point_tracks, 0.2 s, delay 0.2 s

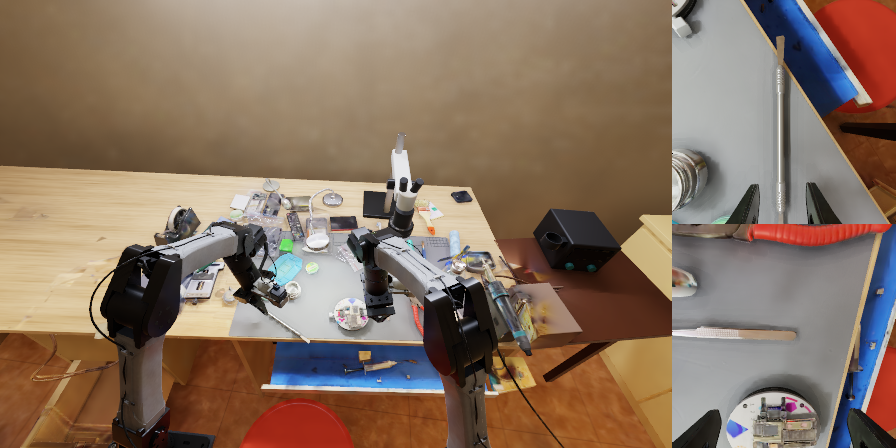R 111 220 814, 11 72 69, 9 68 -73, 85. L -182 226 815, 37 82 43, -55 57 -62, 32. Camera 798, 3 -70 -71
0: (376.1, 278.7, 0.732)
1: (373.5, 288.8, 0.852)
2: (380.9, 322.8, 0.776)
10: (247.0, 273.9, 0.763)
11: (262.1, 314.4, 0.799)
12: (275.4, 300.2, 0.831)

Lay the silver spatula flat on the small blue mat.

0: (376.1, 278.7, 0.732)
1: (373.5, 288.7, 0.853)
2: (380.9, 323.0, 0.776)
10: (248.3, 273.3, 0.766)
11: (264.1, 313.6, 0.801)
12: (277.1, 299.6, 0.832)
